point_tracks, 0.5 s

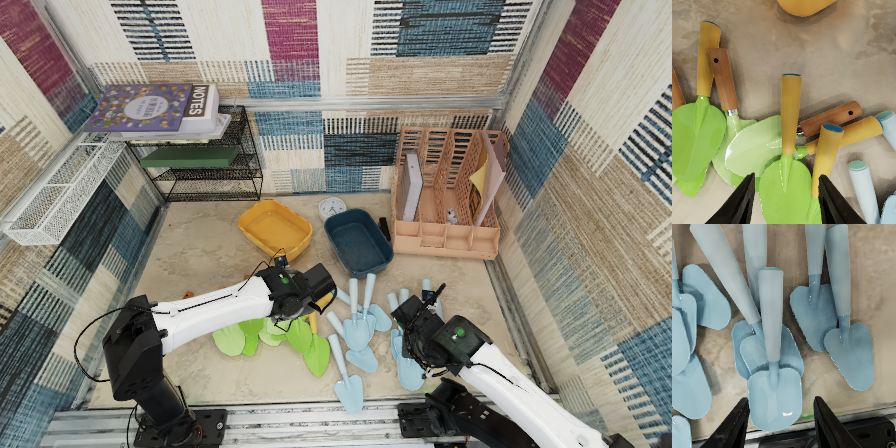R 199 283 761, 7 31 95, 99 11 -11, 46. L -116 206 828, -13 24 96, 96 -22 18, 47. Camera 882, -1 -64 -77
0: (430.4, 345.7, 0.648)
1: (405.9, 341.3, 0.765)
2: (434.2, 345.6, 0.758)
10: (290.8, 303.9, 0.712)
11: (303.8, 300.5, 0.834)
12: (278.4, 307.5, 0.822)

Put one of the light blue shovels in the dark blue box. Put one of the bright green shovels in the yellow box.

0: (421.1, 336.5, 0.687)
1: (396.5, 330.9, 0.804)
2: (423.0, 334.7, 0.801)
10: (292.1, 296.2, 0.750)
11: (306.4, 291.9, 0.871)
12: (282.6, 298.5, 0.863)
